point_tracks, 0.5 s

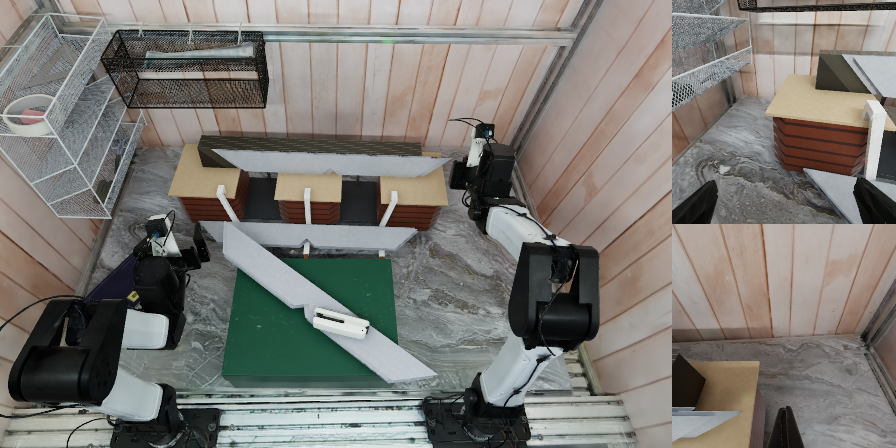R 306 -149 957, 2 -54 84, 100 5 0, 0. L -355 17 898, -18 -75 64, 98 -14 11, 91. Camera 898, 1 -56 -83
0: (479.8, 183.9, 0.856)
1: (461.5, 160.5, 0.957)
2: (470.0, 160.9, 0.957)
10: (171.3, 276.7, 0.821)
11: (201.1, 228.0, 0.904)
12: (149.7, 235.4, 0.892)

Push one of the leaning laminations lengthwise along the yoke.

0: (477.8, 180.1, 0.863)
1: (459.8, 158.6, 0.966)
2: (468.2, 159.0, 0.966)
